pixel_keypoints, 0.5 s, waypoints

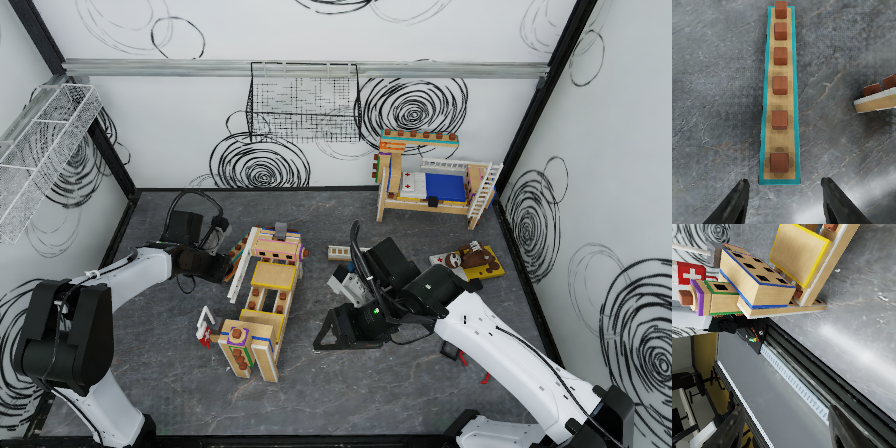R -7 210 688, -70 54 47, 65 21 73, 56. L -292 102 975, 18 17 97, 92 31 -23, 51. Camera 897, 1 -64 -77

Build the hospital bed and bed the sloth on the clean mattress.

R547633500483678503509677497 L363561532400571529376557528
